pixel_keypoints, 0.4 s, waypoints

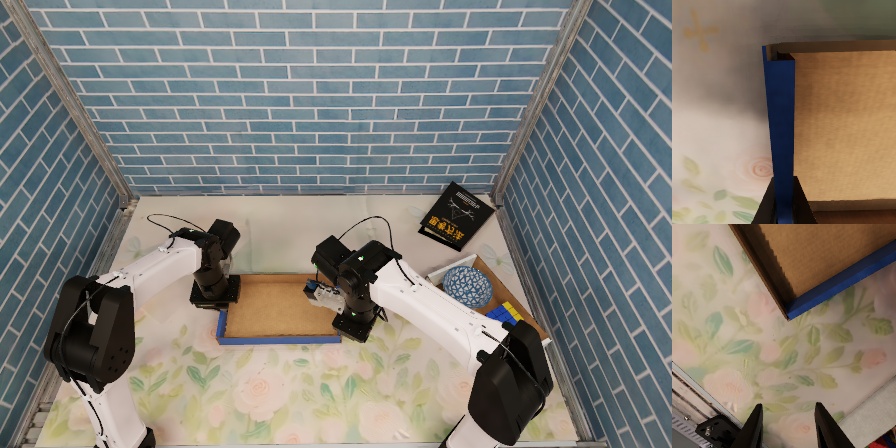R 43 209 793, -1 59 81, 47 -71 52, 36. L -266 198 929, -1 65 76, 100 -1 2, 9. Camera 895, 0 -64 -77

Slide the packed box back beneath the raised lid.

R595628467571664492600652464 L317564402341608413332609413
